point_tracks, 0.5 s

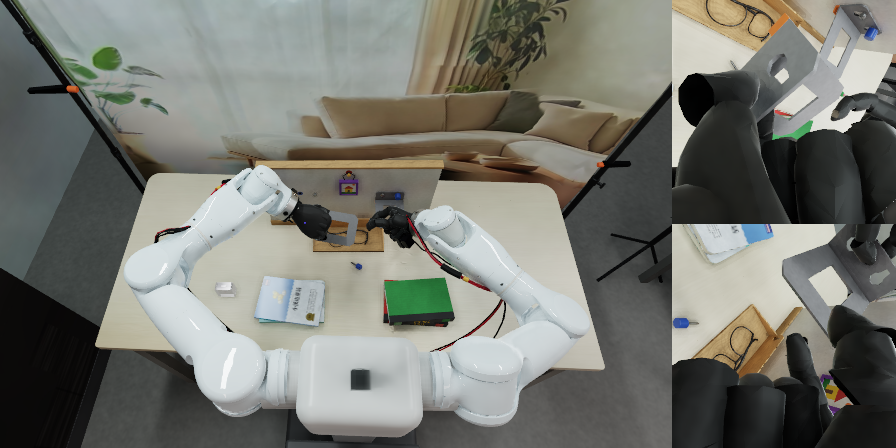R 95 7 1170, -99 -2 10, -10 -5 -99, 27, tips -8 -136 190, -5 -168 190, -20 -127 109, -5 -129 101, 11 -124 92. L -53 7 1175, 4 26 97, 98 17 -9, 1, tips -13 134 182, -20 145 177, -34 122 110, -15 126 104, -3 128 97. Camera 1277, -2 -52 -85
0: (411.2, 227.4, 1.157)
1: (369.1, 227.0, 1.193)
2: (368.7, 226.2, 1.146)
3: (-0.008, -0.136, 0.190)
4: (-0.005, -0.168, 0.190)
5: (-0.020, -0.127, 0.109)
6: (-0.005, -0.129, 0.101)
7: (0.011, -0.124, 0.092)
10: (313.6, 215.1, 1.059)
11: (321.2, 227.2, 1.174)
12: (314.0, 226.0, 1.176)
13: (-0.013, 0.134, 0.182)
14: (-0.020, 0.145, 0.177)
15: (-0.034, 0.122, 0.110)
16: (-0.015, 0.126, 0.104)
17: (-0.003, 0.128, 0.097)

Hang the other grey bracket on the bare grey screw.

0: (411.2, 227.4, 1.157)
1: (369.1, 227.0, 1.195)
2: (368.7, 226.3, 1.145)
3: (-0.007, -0.136, 0.190)
4: (-0.004, -0.167, 0.189)
10: (319.5, 214.2, 1.046)
11: (326.6, 225.8, 1.161)
12: (320.1, 223.6, 1.164)
